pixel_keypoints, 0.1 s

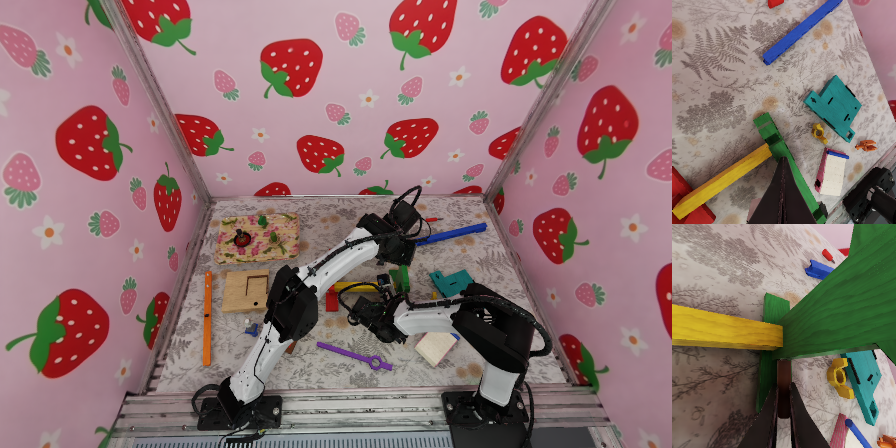R 194 242 912, 37 -14 92, 87 -29 -40, 13. L 192 99 866, 42 35 83, 83 21 -51, 0. Camera 893, 0 -63 -78

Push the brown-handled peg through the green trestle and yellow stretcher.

R554641500559616497565614503 L553536508567558507560555506
